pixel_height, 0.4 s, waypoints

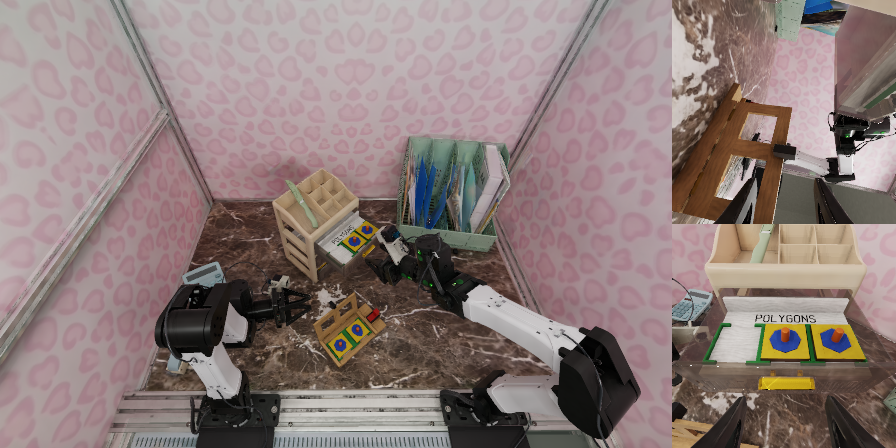R 104 669 447, -66 41 63, 68 -1 73, 63. L -93 778 358, 98 5 19, 1 -97 23, 44. Camera 887, -1 77 64, 100 1 0

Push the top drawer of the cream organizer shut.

R377255218500500500501 L313307111492499499501
